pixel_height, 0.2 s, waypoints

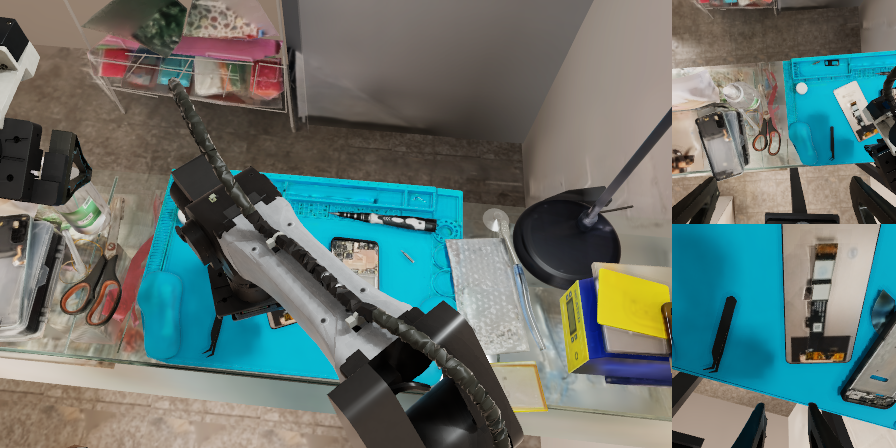R -92 670 243, -2 100 1, 96 1 27, 31. L -289 446 301, 7 89 44, 99 1 -16, 93. Camera 753, 0 88 47, 100 0 0

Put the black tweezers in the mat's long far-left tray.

R221304063496546498495
